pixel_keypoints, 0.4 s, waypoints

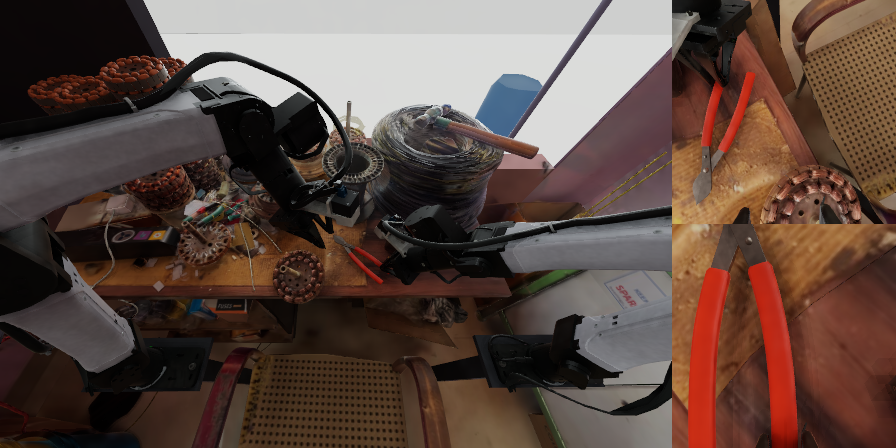R 126 105 574, -52 27 81, 68 -45 58, 13. L -22 22 422, 48 70 53, -47 71 -53, 30. Camera 554, 0 -59 -81

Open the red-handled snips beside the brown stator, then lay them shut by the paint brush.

R585553520546564532551558517 L437442462470539459486505467
